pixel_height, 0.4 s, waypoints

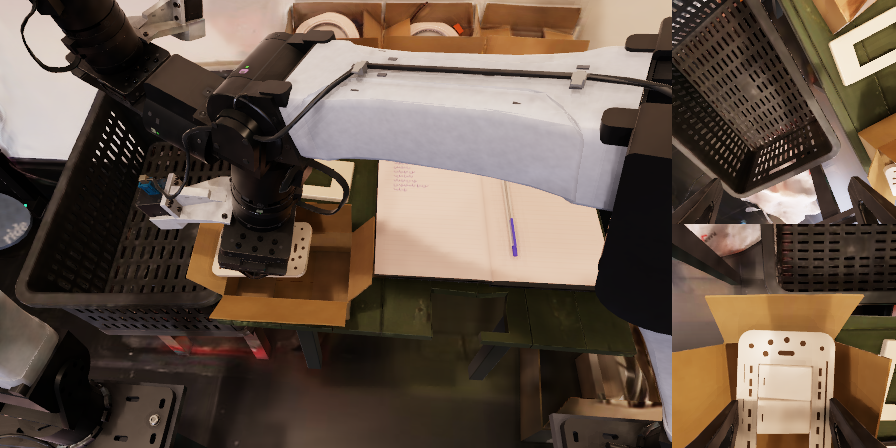R -105 459 267, -22 97 8, 7 -6 100, 64. L -233 398 421, 8 99 10, 80 0 -60, 94. Camera 552, -3 84 54, 100 4 0

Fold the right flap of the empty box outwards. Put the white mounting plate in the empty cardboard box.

R288240109501499503489 L156111155500500500501
